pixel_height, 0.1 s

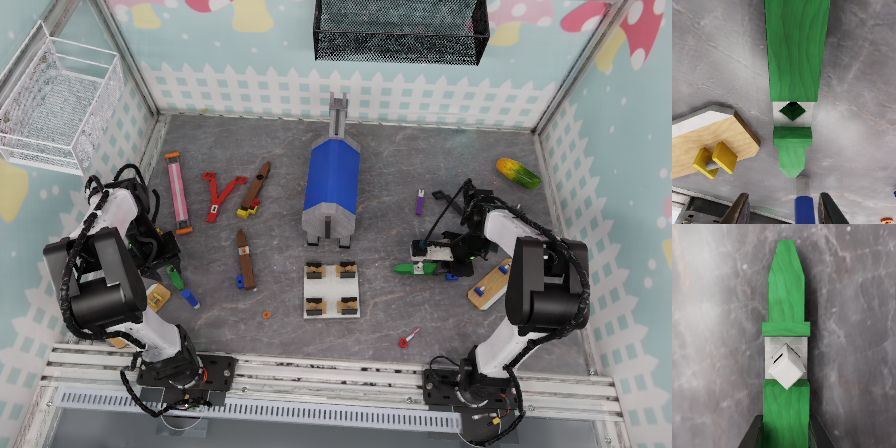R 257 921 403, -37 93 0, -1 -1 100, 24. L -369 879 365, 10 97 -22, 86 2 51, 39. Camera 944, 1 87 49, 100 -1 0

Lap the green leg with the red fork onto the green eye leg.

R436267022500500500476 L172274050506497502501
